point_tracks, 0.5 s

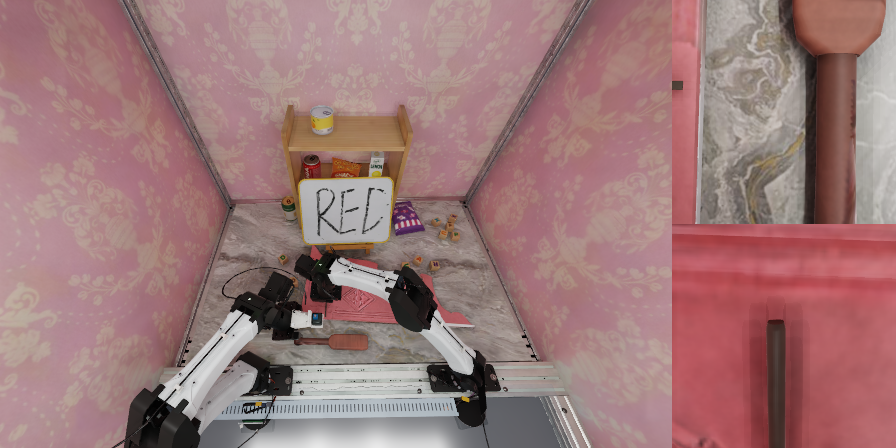R -34 268 893, -2 60 80, 100 5 -1, 4. L -110 315 762, 41 52 75, -2 83 -56, 48. Camera 894, -1 -62 -79
0: (326.1, 285.5, 0.796)
1: (323.1, 298.6, 0.893)
2: (329.7, 298.9, 0.893)
10: (277.4, 317.3, 0.672)
11: (299.0, 338.8, 0.743)
12: (301.3, 315.4, 0.781)

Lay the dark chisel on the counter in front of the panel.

0: (357.9, 297.5, 0.739)
1: (351.4, 312.6, 0.830)
2: (355.8, 308.9, 0.839)
10: (273.9, 316.4, 0.663)
11: (294.9, 340.4, 0.730)
12: (298.1, 316.6, 0.771)
